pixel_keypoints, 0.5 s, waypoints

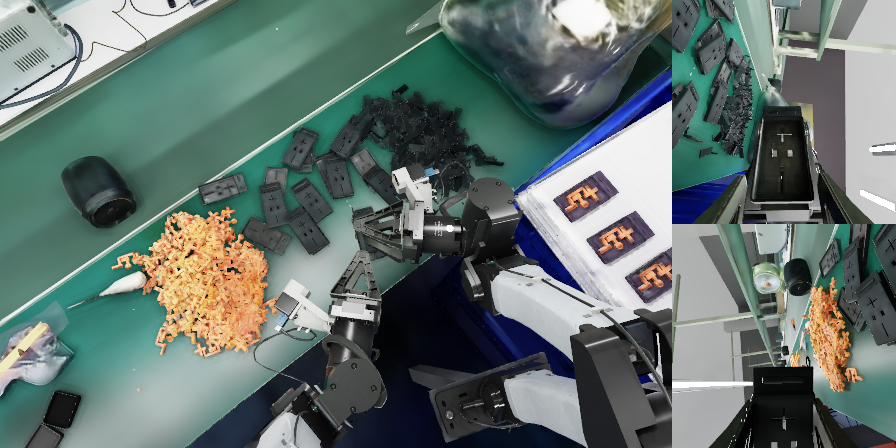R 40 9 652, -99 -6 16, 12 38 92, 40. L 39 60 629, 15 -92 37, -9 -39 -92, 52. Camera 779, 0 -28 -96

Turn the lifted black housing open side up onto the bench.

R607517500525499506527518494 L515686502526553518527568487
